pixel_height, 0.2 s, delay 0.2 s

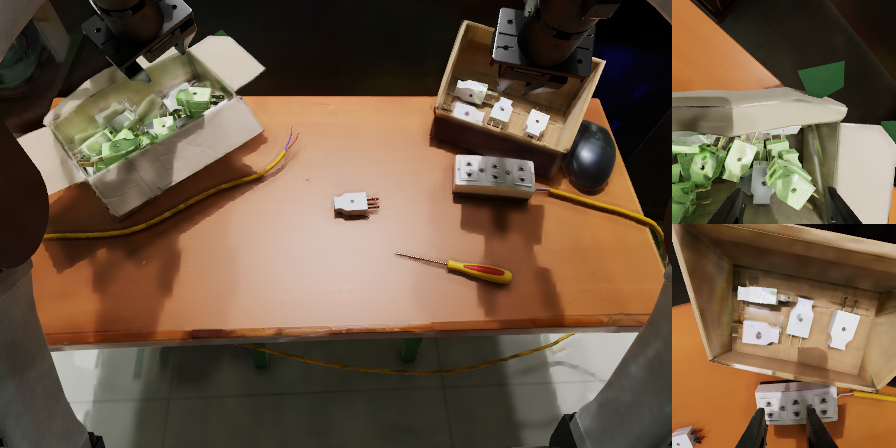R 224 430 418, 3 97 26, 98 3 -21, 27. L -212 430 451, -6 95 30, 72 -17 68, 53. Camera 564, 1 89 46, 100 -1 0

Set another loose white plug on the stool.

R515084134500500500499 L165070111501500502499
